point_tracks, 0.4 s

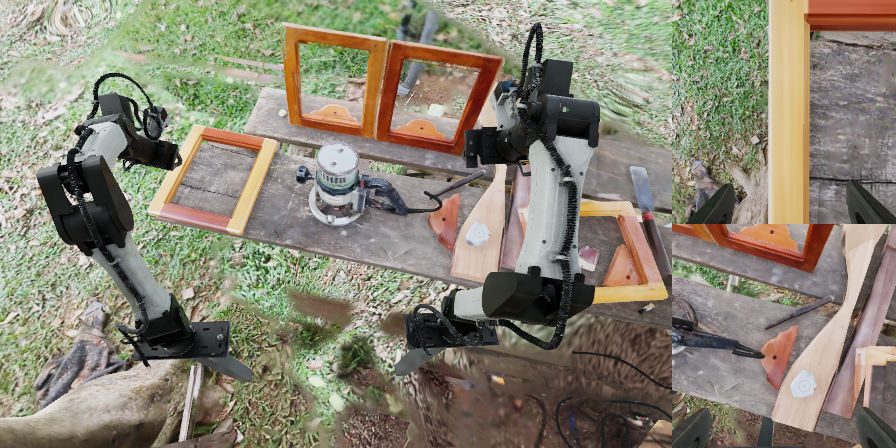R 305 -138 751, -2 0 100, 100 -5 2, 94. L -453 -174 1012, 10 5 99, 98 19 -10, 71. Camera 898, 1 -47 -88
0: (520.9, 140.5, 0.631)
1: (461.6, 155.2, 0.750)
2: (518.8, 152.6, 0.752)
10: (138.4, 147.7, 0.893)
11: (181.9, 161.7, 1.008)
12: (150.2, 155.8, 1.017)

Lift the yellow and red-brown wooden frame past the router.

10: (146.6, 152.3, 0.926)
11: (187.6, 165.5, 1.040)
12: (156.9, 159.8, 1.049)
